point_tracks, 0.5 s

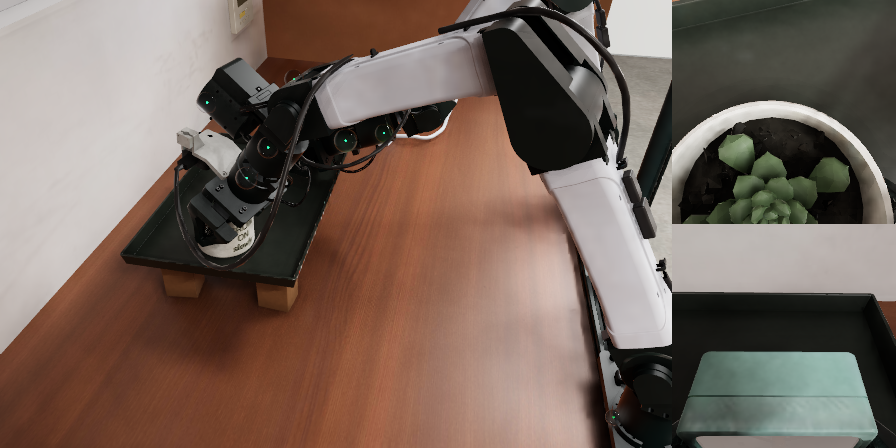R -95 -117 944, -92 19 34, 18 -57 80, 59. L -152 -4 787, -50 51 70, 47 -52 72, 77. Camera 571, 0 -81 -58
0: (346.0, 133.4, 0.904)
1: (270.1, 163.2, 0.913)
2: (282.9, 140.2, 0.976)
10: (259.7, 169.8, 0.704)
11: (243.9, 203.3, 0.822)
12: (199.6, 240.6, 0.752)

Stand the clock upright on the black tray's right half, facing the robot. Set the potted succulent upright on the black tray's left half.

0: (346.4, 133.9, 0.904)
1: (269.4, 165.2, 0.908)
2: (284.4, 138.6, 0.981)
10: (263.2, 171.1, 0.705)
11: (250.0, 203.0, 0.828)
12: (200.9, 244.7, 0.750)
